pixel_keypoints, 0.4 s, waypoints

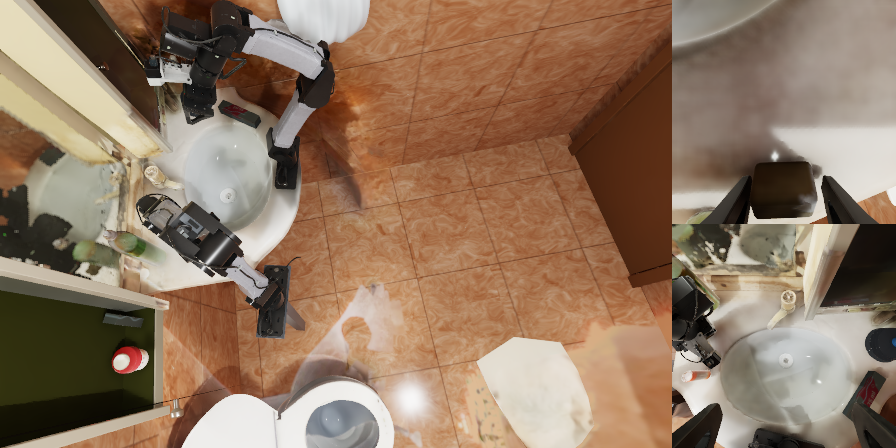R -355 -292 870, -58 39 71, -18 -92 36, 92. L -438 87 1080, -9 49 87, 73 62 -27, 52. Camera 1058, 0 -35 -94

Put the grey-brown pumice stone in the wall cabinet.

R371271500356348501355297499 L345517503362552506350535500
